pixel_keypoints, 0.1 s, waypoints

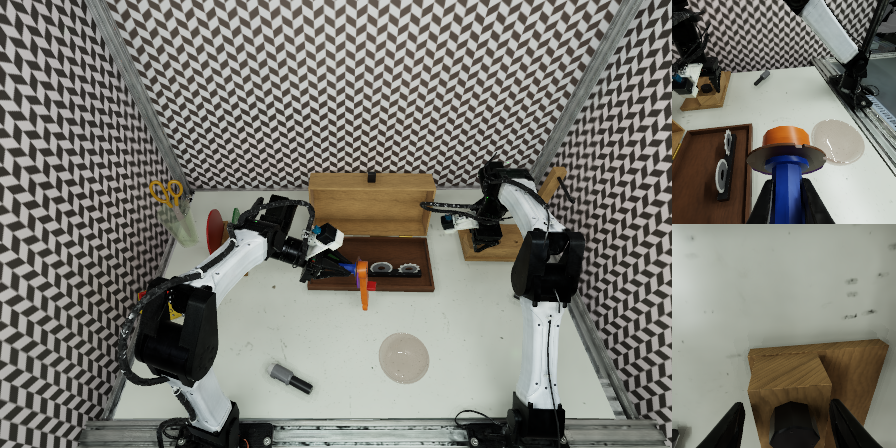R 394 43 1007, 0 59 81, 5 -81 59, 60. L 21 96 783, 94 32 15, -17 77 -61, 21. Camera 879, -2 -63 -77

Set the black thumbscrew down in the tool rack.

R655484490643543490638504494 L458540501509571508511560492
